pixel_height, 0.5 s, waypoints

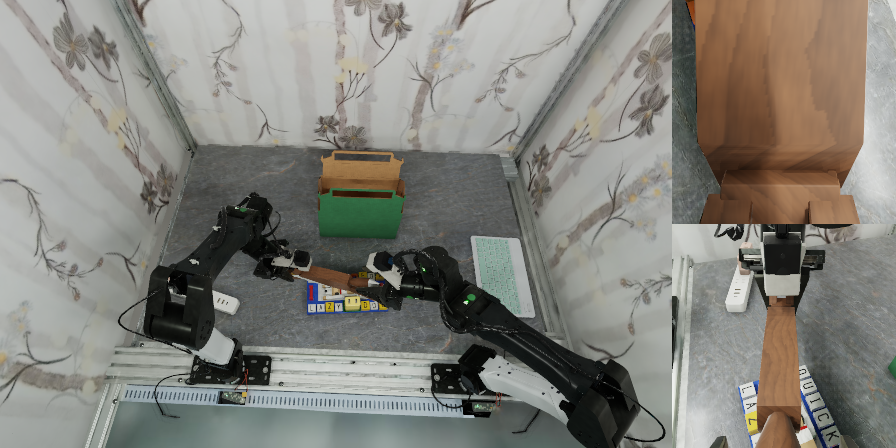R 67 771 299, -88 40 27, 30 2 95, 53. L -119 870 352, 53 82 -20, -31 -3 -95, 23. Camera 974, 0 86 50, 100 0 0

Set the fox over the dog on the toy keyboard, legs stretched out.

R365282193498500498499 L291274104500500500477
